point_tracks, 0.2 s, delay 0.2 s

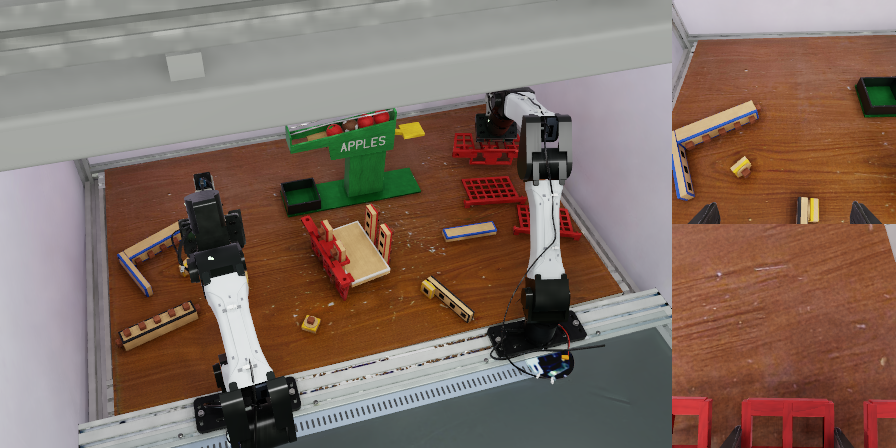R 405 -229 1715, -1 23 97, 100 0 1, 47. L -237 -3 1229, -20 -28 94, 97 -18 16, 65. Camera 1164, 1 -67 -74
0: (499.9, 120.7, 1.599)
1: (475.9, 138.0, 1.715)
2: (500.8, 138.2, 1.716)
10: (213.5, 242.2, 1.117)
11: (234.3, 218.7, 1.236)
12: (189.4, 226.7, 1.223)

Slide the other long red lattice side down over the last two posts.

0: (501.1, 116.5, 1.587)
1: (485.3, 133.2, 1.705)
2: (493.5, 133.3, 1.705)
10: (213.5, 242.2, 1.117)
11: (234.5, 218.6, 1.236)
12: (189.2, 226.7, 1.223)
